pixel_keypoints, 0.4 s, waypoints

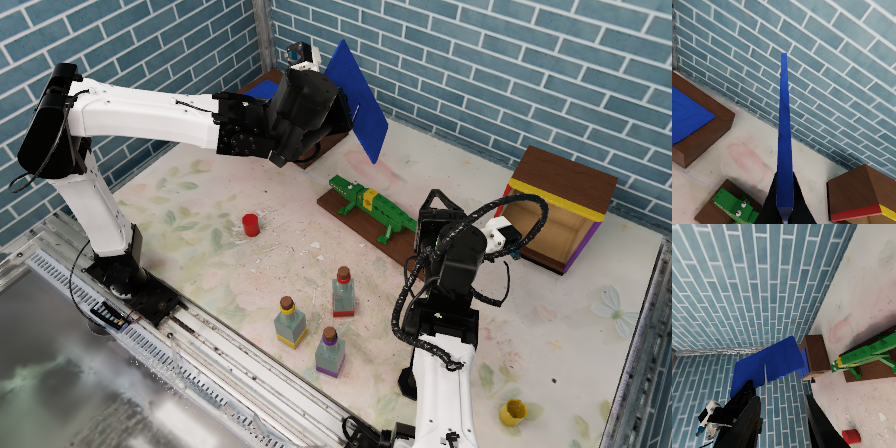R 157 -31 740, 6 -70 71, 4 71 70, 36. L 9 -216 812, 43 -52 74, 84 -7 -54, 5. Camera 817, 0 -62 -78

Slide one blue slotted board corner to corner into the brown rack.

R606535516602427500598460501 L501423494538355468534367472
